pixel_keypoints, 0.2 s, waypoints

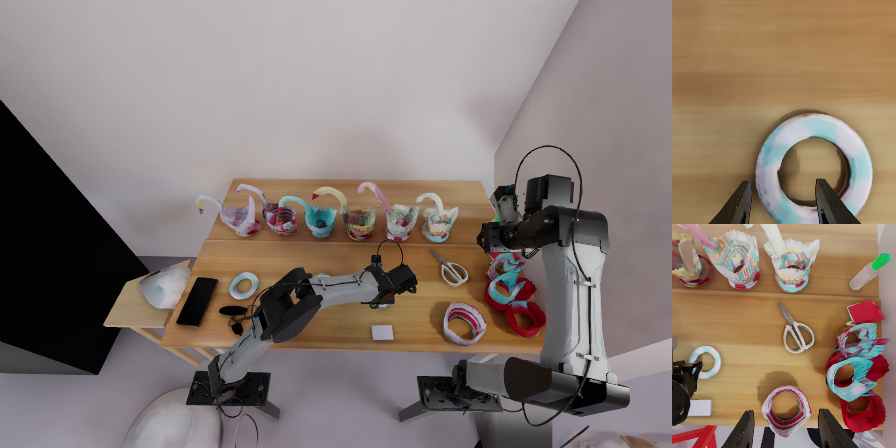R 376 40 677, -1 14 99, 100 -2 1, 45. L 126 226 911, 3 23 97, 100 0 -3, 45. Camera 881, 1 -63 -78

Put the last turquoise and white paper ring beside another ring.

R685517500638524500667524500 L538604520545605518523604517
